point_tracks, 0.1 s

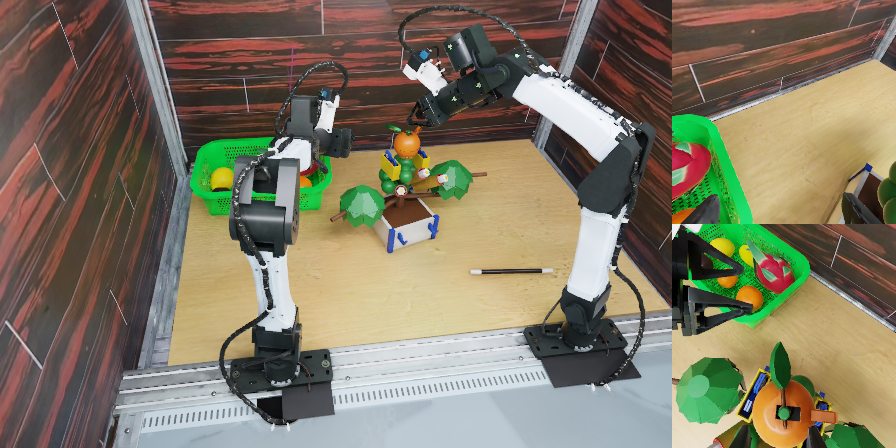R 172 -230 974, -56 17 81, 66 -49 56, 31. L 4 -210 1086, 43 -26 86, 90 22 -38, 75. Camera 835, 0 -73 -68
0: (458.6, 95.5, 0.877)
1: (408.5, 122.0, 0.960)
2: (421.9, 113.5, 0.988)
10: (313.9, 142.3, 0.983)
11: (355.6, 140.1, 1.068)
12: (320.1, 134.1, 1.105)

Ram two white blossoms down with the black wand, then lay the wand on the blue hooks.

0: (469.2, 91.2, 0.864)
1: (418.0, 120.0, 0.947)
2: (430.8, 110.8, 0.976)
10: (304.3, 140.4, 0.988)
11: (339.5, 145.8, 1.091)
12: (302.1, 141.9, 1.115)
